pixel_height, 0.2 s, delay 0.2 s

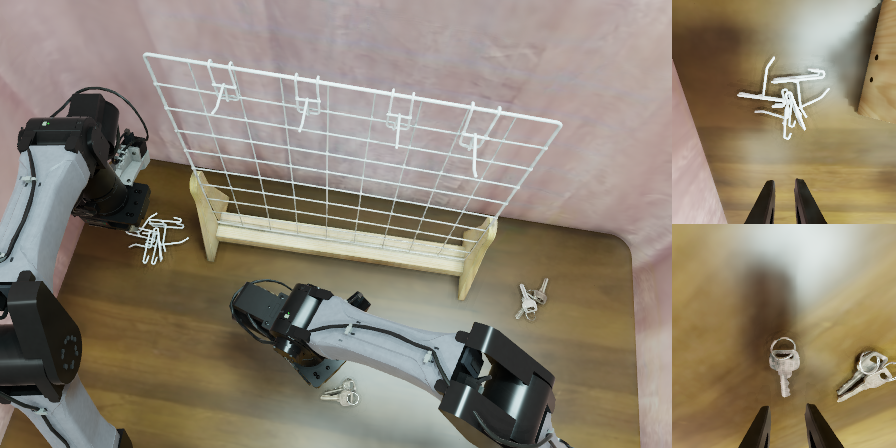R -30 905 155, 2 100 -2, 69 -2 -72, 27. L -324 818 355, -1 100 -1, 99 0 -17, 16. Camera 947, 1 92 40, 100 -1 0

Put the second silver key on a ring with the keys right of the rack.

R310361017501500502499 L129223129500500500501
